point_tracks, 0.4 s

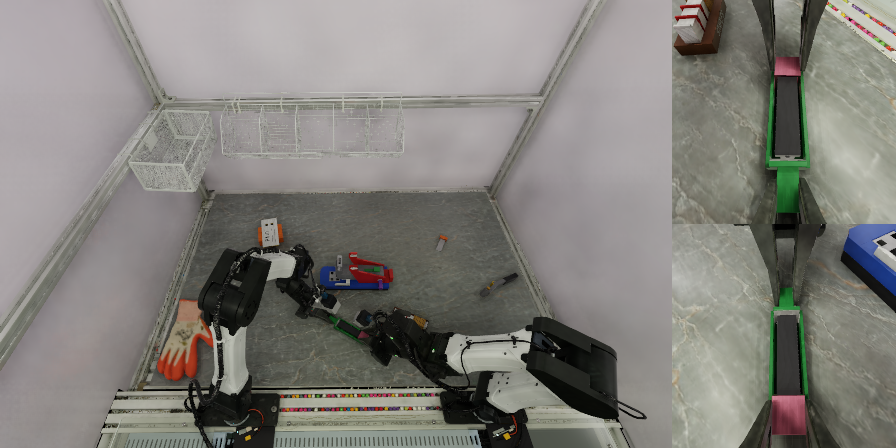R 79 311 840, -63 11 76, 51 -68 52, 24. L -16 276 886, 70 68 22, -50 68 -53, 14. Camera 881, -1 -63 -78
0: (398.9, 344.6, 0.749)
1: (360.9, 343.3, 0.829)
2: (368.2, 329.4, 0.852)
10: (300.9, 292.3, 0.859)
11: (327.5, 323.3, 0.877)
12: (333.4, 313.5, 0.895)

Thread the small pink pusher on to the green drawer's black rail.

0: (395.5, 342.8, 0.750)
1: (358.1, 341.2, 0.831)
2: (365.0, 328.0, 0.852)
10: (300.9, 292.3, 0.859)
11: (328.8, 321.2, 0.880)
12: (332.3, 315.5, 0.891)
